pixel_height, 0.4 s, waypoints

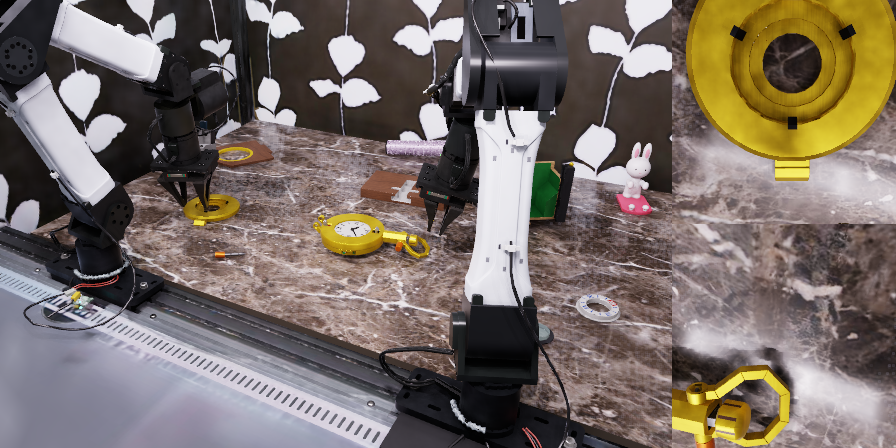R 160 470 854, -19 97 13, 94 22 -26, 16. L -260 470 957, 3 99 15, 99 0 -17, 37. Camera 527, -1 48 88, 100 1 0

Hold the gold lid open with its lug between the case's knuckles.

R437225057500500500499 L199206040503501498501
